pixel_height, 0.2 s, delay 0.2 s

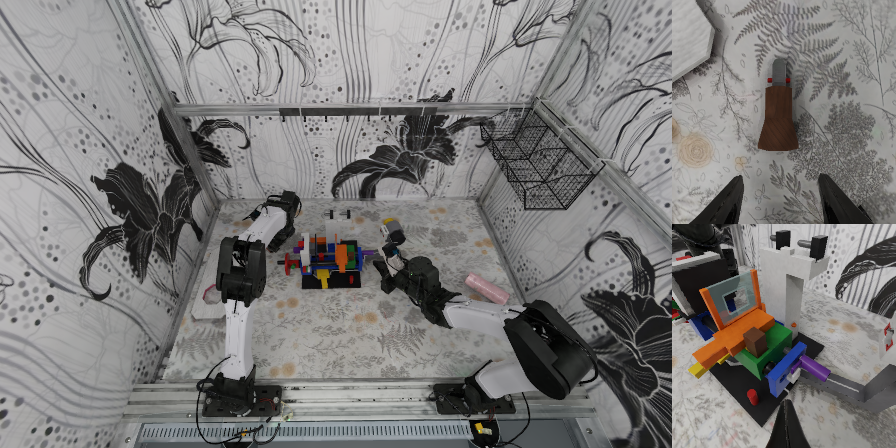R 122 753 467, -61 35 71, 76 1 65, 0. L -223 828 608, -33 92 22, 55 -1 84, 54. Camera 895, 0 77 64, 100 1 0

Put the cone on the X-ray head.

R377265142500500500500 L275243061499500500501
